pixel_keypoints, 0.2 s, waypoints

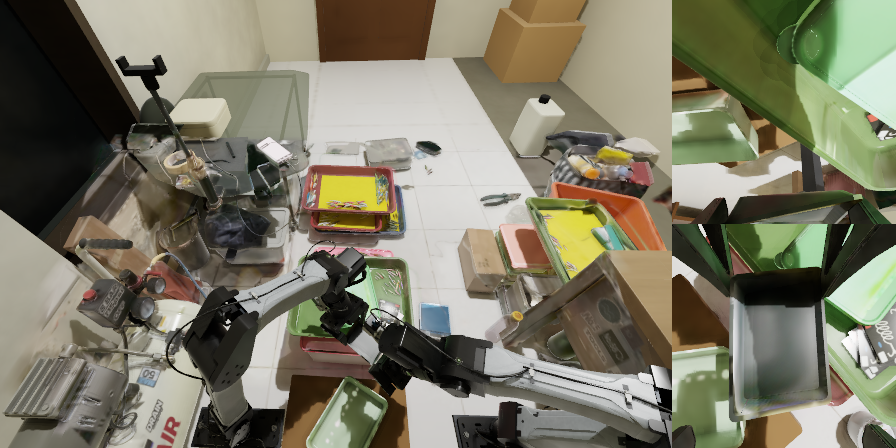R 116 308 674, -34 30 89, 68 -58 45, 92. L 42 278 742, 33 80 50, 66 -58 48, 68. Camera 1041, -3 -65 -76

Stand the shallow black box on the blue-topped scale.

R575700526532722520559667521 L501614500526643497506677503
